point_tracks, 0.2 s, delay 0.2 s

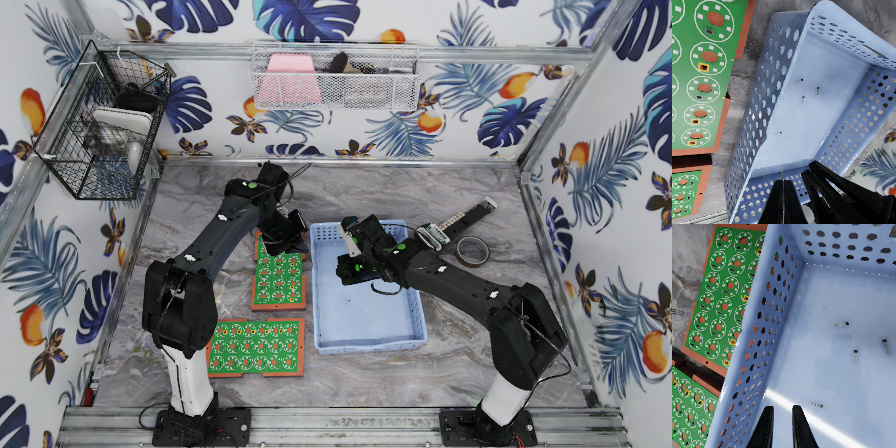R 16 112 960, -48 22 85, 86 -9 50, 14. L -75 57 951, 48 47 74, 80 -58 -15, 2. Camera 981, 2 -55 -84
0: (370.7, 264.5, 0.858)
1: (336.7, 272.4, 0.951)
2: (348.9, 270.2, 0.968)
10: (273.6, 224.0, 0.862)
11: (307.7, 245.6, 0.949)
12: (300.3, 250.9, 0.953)

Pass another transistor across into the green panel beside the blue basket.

0: (366.2, 269.5, 0.864)
1: (338.9, 280.1, 0.965)
2: (351.9, 282.8, 0.974)
10: (273.5, 223.0, 0.882)
11: (298.9, 246.2, 0.979)
12: (293.0, 252.1, 0.975)
